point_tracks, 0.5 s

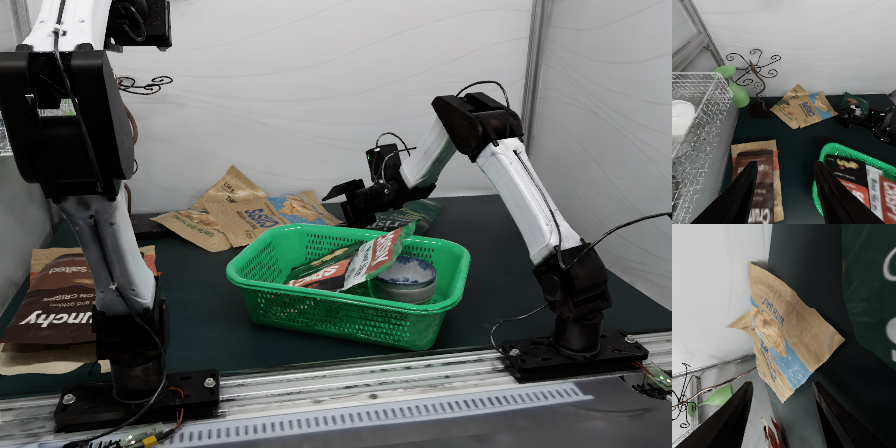R -8 -27 1347, -71 21 68, 33 94 6, 58. L -289 -265 877, -10 18 98, 99 -5 12, 56. Camera 507, 0 -93 -36
0: (372.1, 199.7, 1.266)
1: (326.8, 195.8, 1.345)
2: (338.2, 228.4, 1.349)
10: (120.1, -0.5, 0.760)
11: (166.7, 44.0, 0.882)
12: (113.9, 44.6, 0.873)

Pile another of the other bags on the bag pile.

0: (372.4, 203.0, 1.267)
1: (327.1, 199.1, 1.346)
2: (338.6, 231.7, 1.350)
10: (120.0, -0.7, 0.760)
11: (166.8, 43.8, 0.882)
12: (114.0, 44.5, 0.873)
